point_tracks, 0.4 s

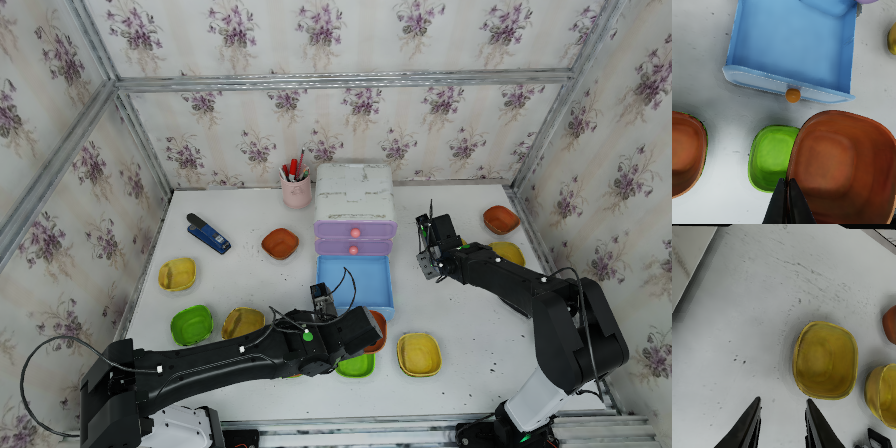R 261 87 953, 14 4 99, 91 -41 -11, 35. L 10 236 761, 20 16 97, 94 -33 -13, 4. Camera 877, 0 -64 -77
0: (443.7, 260.3, 0.834)
1: (426.8, 261.9, 0.956)
2: (446.9, 253.4, 0.950)
10: (328.5, 347.4, 0.645)
11: (346.5, 336.4, 0.759)
12: (335.5, 339.7, 0.762)

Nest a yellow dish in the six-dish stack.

0: (444.6, 251.3, 0.848)
1: (426.6, 250.9, 0.970)
2: (446.9, 242.8, 0.964)
10: (327.2, 363.6, 0.648)
11: (343.1, 348.2, 0.764)
12: (334.3, 351.5, 0.766)
